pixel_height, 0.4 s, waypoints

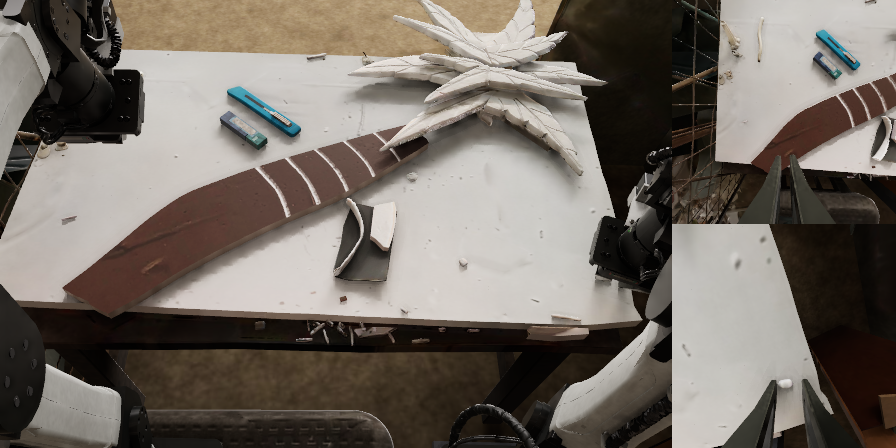R 378 679 363, 6 99 15, 93 0 -38, 26. L -238 498 445, -3 92 39, 100 2 3, 9. Camera 692, 2 84 54, 100 -2 0

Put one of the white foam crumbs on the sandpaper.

R611277012500499501499 L110116205509506498499
